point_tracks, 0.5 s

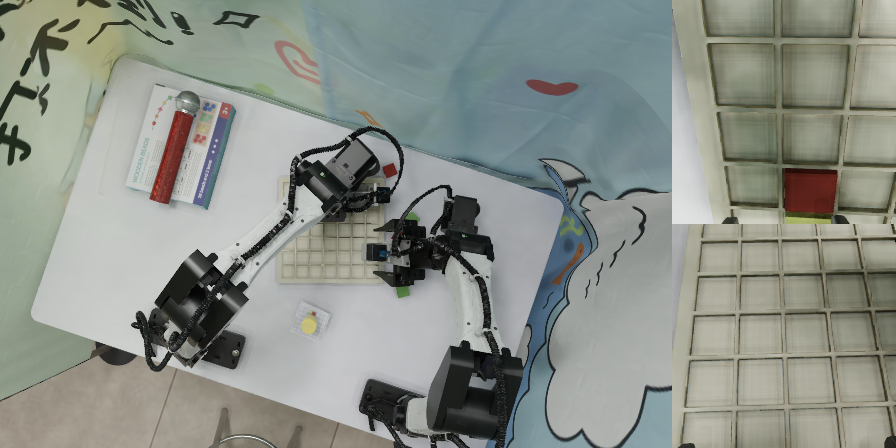R 87 55 996, -71 0 71, 2 -100 3, 80. L -12 -55 1000, 4 -1 100, 0 100 1, 40. Camera 1034, 0 -4 -100
0: (430.2, 253.9, 0.911)
1: (379.1, 276.7, 0.995)
2: (380.0, 226.5, 0.997)
10: (326.5, 193.0, 0.880)
11: (330.0, 211.4, 1.000)
12: (330.1, 181.3, 1.000)

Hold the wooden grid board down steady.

0: (428.9, 252.5, 0.919)
1: (376.6, 275.9, 0.998)
2: (376.9, 226.3, 1.001)
10: (325.5, 193.8, 0.880)
11: (328.8, 212.5, 1.000)
12: (328.8, 183.0, 1.001)
